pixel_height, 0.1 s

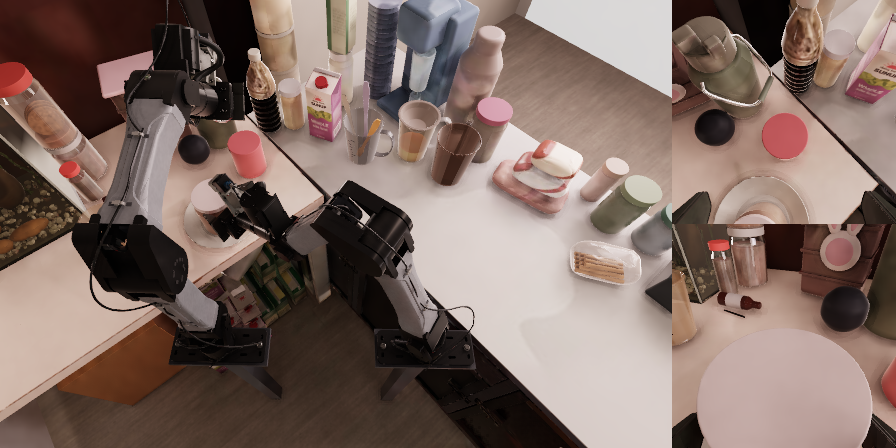R -279 748 497, -79 27 55, 57 0 82, 92. L -248 547 608, 2 72 69, 100 0 -3, 91. Camera 849, -1 86 51, 100 1 0

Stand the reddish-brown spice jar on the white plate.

R228211074495500493501 L218104302500500500501
